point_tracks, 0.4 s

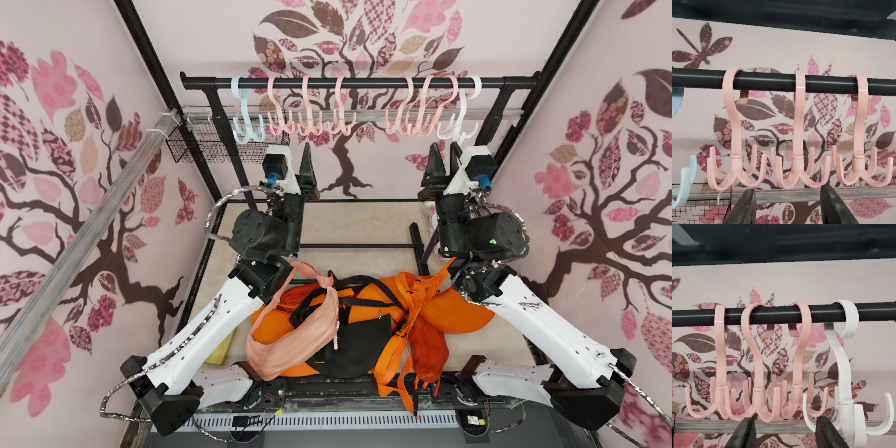R 204 -139 510, -7 -98 16, 100 -6 7, 32. L -76 -140 517, 10 -98 18, 99 8 -10, 39. Camera 906, 0 -63 -78
0: (453.0, 212.3, 0.491)
1: (430.6, 150.7, 0.509)
2: (457.5, 149.6, 0.512)
10: (288.5, 211.7, 0.496)
11: (311.7, 151.5, 0.514)
12: (281.3, 149.9, 0.520)

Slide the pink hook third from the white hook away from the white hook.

0: (432.9, 198.6, 0.486)
1: (412.1, 136.3, 0.501)
2: (435.2, 135.7, 0.507)
10: (273.1, 223.3, 0.492)
11: (292.4, 161.1, 0.512)
12: (260.8, 160.9, 0.513)
